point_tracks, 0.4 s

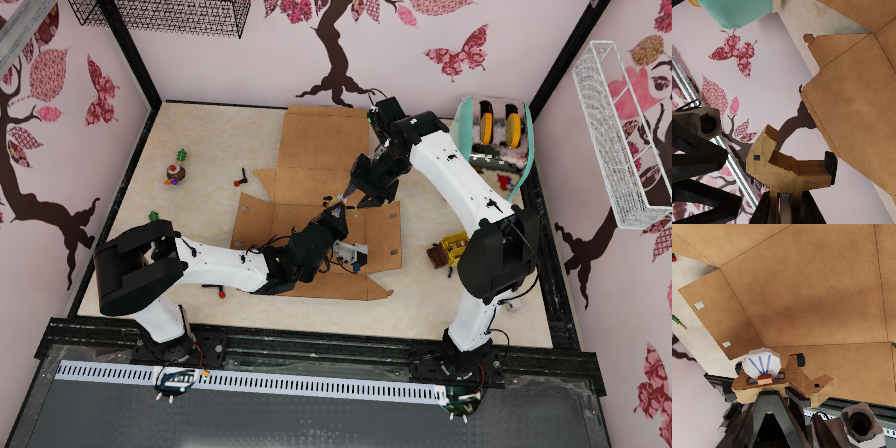R 37 -56 856, -52 44 73, 81 53 26, 36. L 6 -34 879, 39 -67 63, -55 38 75, 17. Camera 915, 2 -50 -87
0: (387.3, 168.0, 0.769)
1: (342.7, 190.9, 0.849)
2: (363.2, 205.0, 0.864)
10: (315.8, 246.9, 0.803)
11: (334.2, 212.0, 0.892)
12: (343.3, 205.3, 0.865)

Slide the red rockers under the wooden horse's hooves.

0: (401.9, 154.6, 0.739)
1: (353.9, 177.0, 0.821)
2: (375.2, 192.1, 0.838)
10: (315.7, 247.0, 0.804)
11: (335.0, 211.5, 0.890)
12: (342.2, 206.2, 0.868)
